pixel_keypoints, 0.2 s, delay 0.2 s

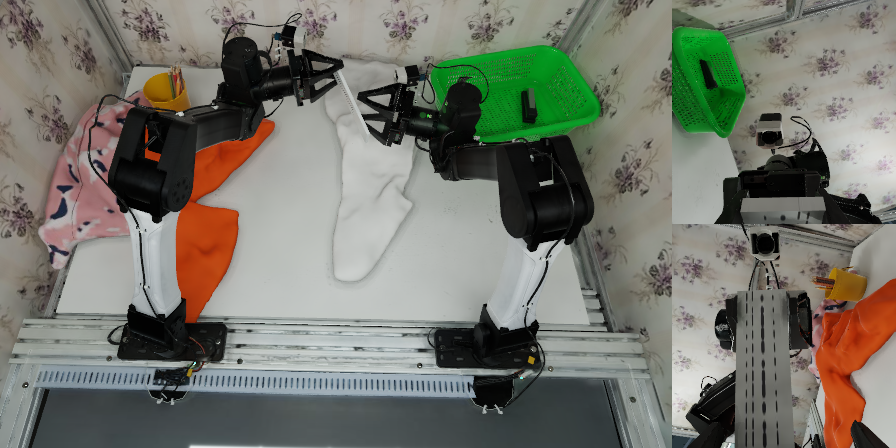R 54 -225 805, -97 -24 7, 0 27 96, 76. L 1 -300 809, 97 -22 7, 1 -24 -97, 37. Camera 839, 1 -45 -89

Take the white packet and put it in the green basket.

R589345486530302478527342489 L441291500501269522500277478
